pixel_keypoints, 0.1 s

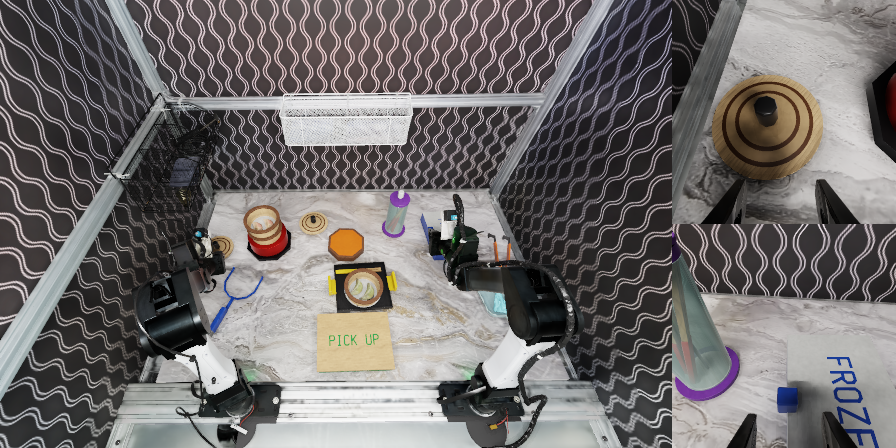R 328 23 976, -9 -48 87, 100 -8 6, 39. L -395 110 979, -8 -18 98, 99 -13 5, 44. Camera 879, -1 -62 -78

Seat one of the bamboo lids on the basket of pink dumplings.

R615541500590512500611509500 L366556505385537504368541501
